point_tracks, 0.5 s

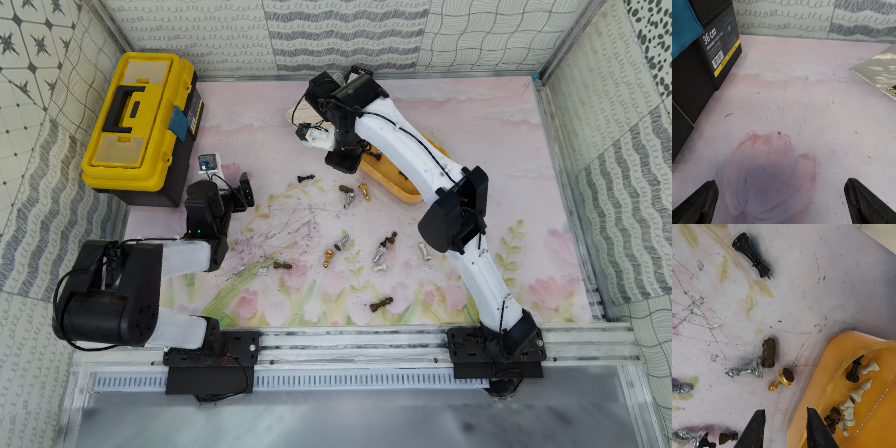R 25 -138 824, 0 26 97, 40 -89 24, 26. L -262 -105 862, -8 -67 74, 100 -10 2, 84. Camera 838, -2 -36 -93
0: (349.0, 137.8, 0.708)
1: (343.1, 172.1, 0.819)
2: (351.1, 154.9, 0.830)
10: (217.8, 212.4, 0.774)
11: (247.8, 177.7, 0.863)
12: (204.1, 181.8, 0.861)

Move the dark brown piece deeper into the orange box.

0: (339.7, 155.4, 0.758)
1: (339.1, 187.0, 0.867)
2: (346.7, 170.8, 0.878)
10: (217.8, 212.4, 0.774)
11: (247.8, 177.6, 0.863)
12: (204.0, 181.7, 0.861)
